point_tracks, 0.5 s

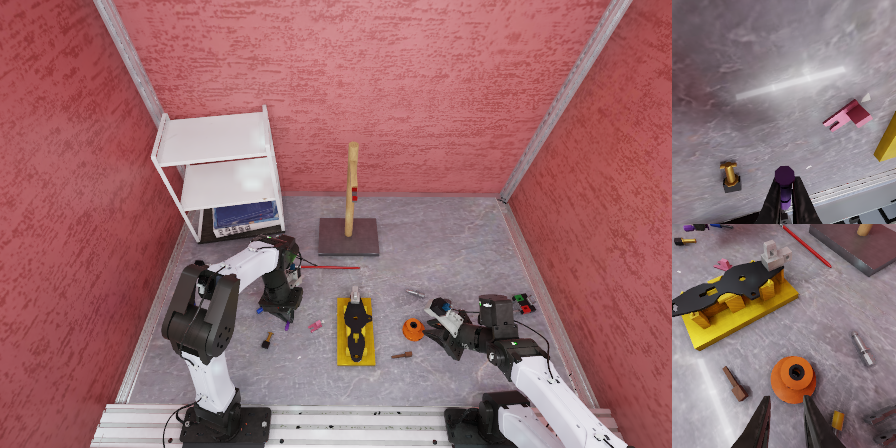R 240 267 834, -63 6 77, 56 -65 51, 25. L -129 255 884, 15 82 56, 97 0 -26, 9. Camera 901, 1 -63 -77
0: (474.8, 337.9, 0.742)
1: (426.0, 335.5, 0.823)
2: (433.2, 321.3, 0.846)
10: (277.5, 286.7, 0.817)
11: (293.5, 318.6, 0.880)
12: (283.6, 317.8, 0.887)

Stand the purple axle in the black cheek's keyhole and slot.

0: (441.1, 329.7, 0.743)
1: (399.3, 332.2, 0.831)
2: (405.5, 316.0, 0.851)
10: (276.6, 277.8, 0.834)
11: (298.8, 310.7, 0.883)
12: (292.1, 312.4, 0.887)
